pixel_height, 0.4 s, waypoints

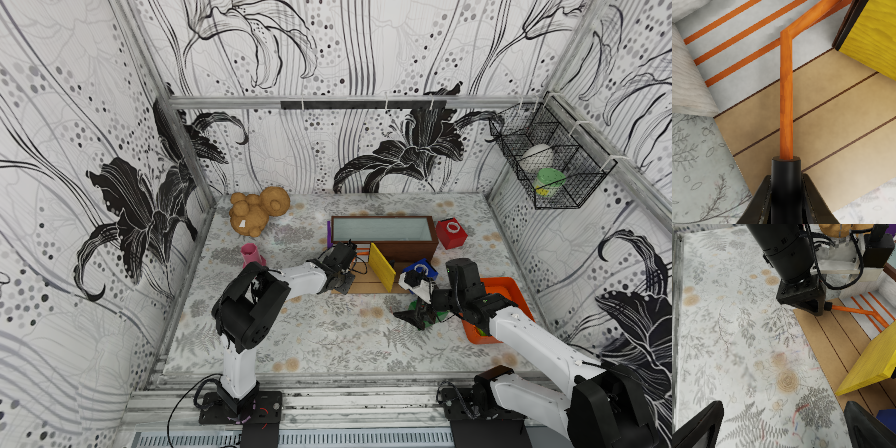R 178 768 373, -78 56 28, 34 0 94, 88. L 15 874 501, 21 86 47, 87 6 -50, 17. Camera 908, 0 77 64, 100 0 0

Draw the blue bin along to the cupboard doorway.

R402300140500500500501 L328282042500490499483
